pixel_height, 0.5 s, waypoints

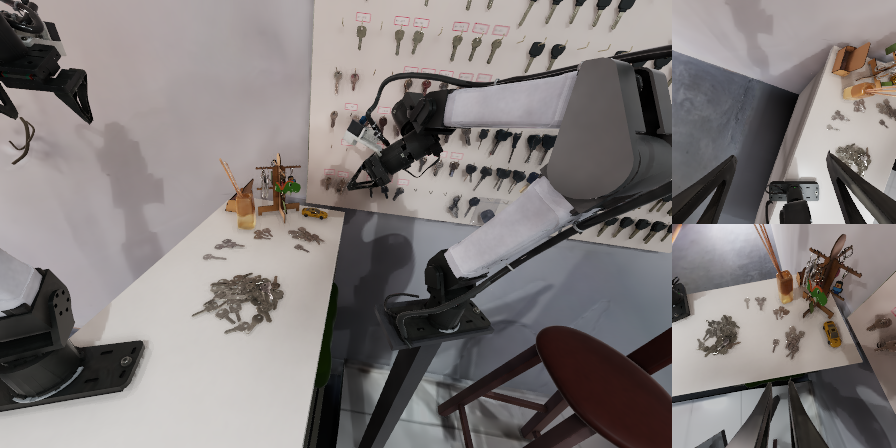R 63 220 541, -72 68 16, 28 7 96, 14. L -452 107 435, -10 89 44, 97 0 22, 92. Camera 415, 6 52 85, 99 -11 0

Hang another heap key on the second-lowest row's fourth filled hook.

R282212141496405495499 L049112307
